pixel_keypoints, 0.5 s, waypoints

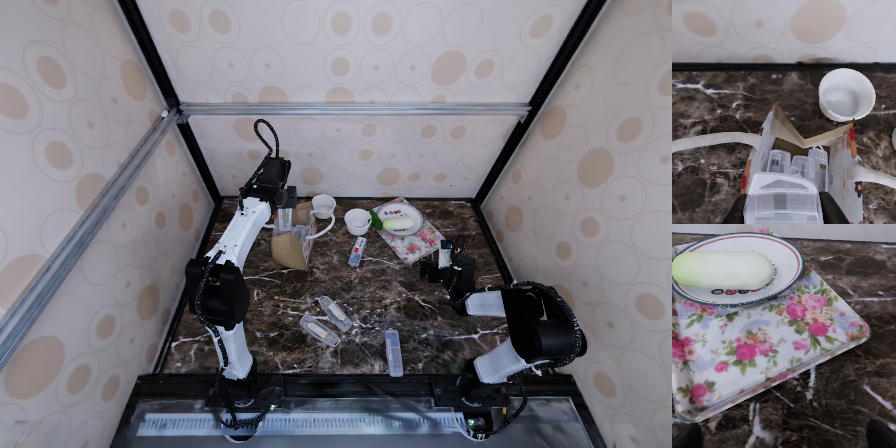R 342 128 967, -6 -35 93, 100 -5 4, 95. L -168 -86 897, -1 -9 100, 100 0 1, 37. Camera 892, 1 -64 -77

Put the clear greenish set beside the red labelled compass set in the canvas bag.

R613582500 L444448490460445488447443491
